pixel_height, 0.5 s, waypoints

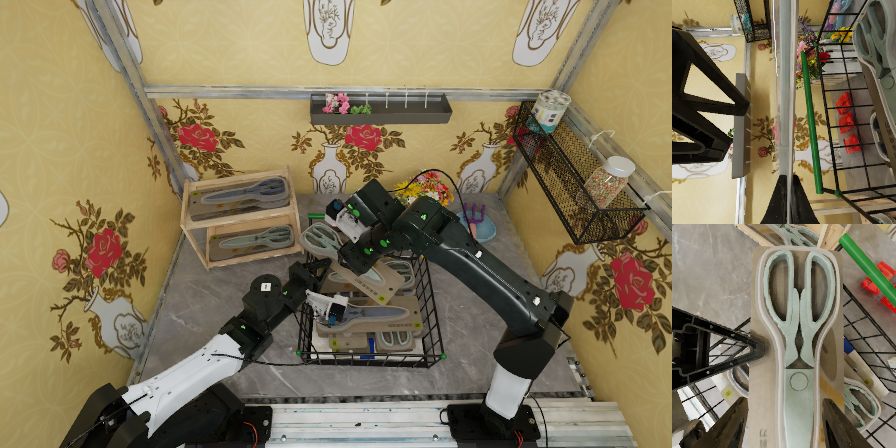R 32 595 408, -40 85 34, 65 0 76, 53. L -22 639 410, 66 8 75, -7 100 -4, 3. Camera 884, 0 77 64, 100 0 0

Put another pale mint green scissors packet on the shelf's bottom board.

R358249318505482507501 L306267240494488495497
